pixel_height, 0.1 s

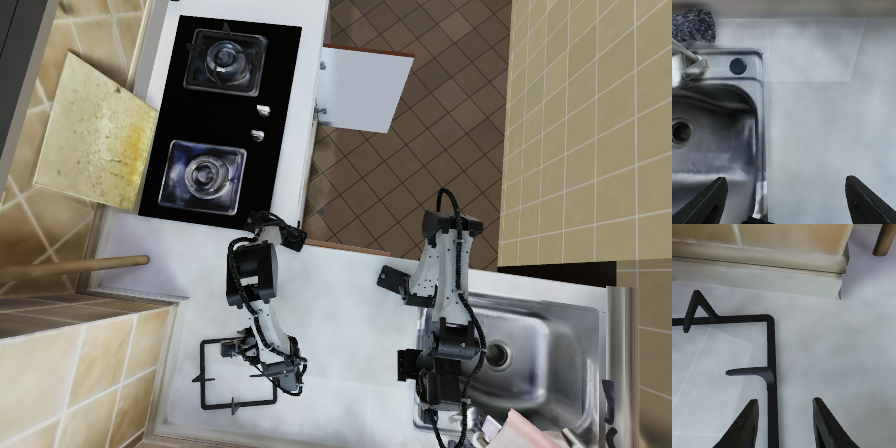R -267 966 -182, -81 59 -1, -2 -2 100, 38. L 204 856 -245, -6 87 -49, -99 0 12, 83. Camera 1070, 0 99 15, 100 0 0

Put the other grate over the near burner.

R240346113498494510501 L419375214500500500501
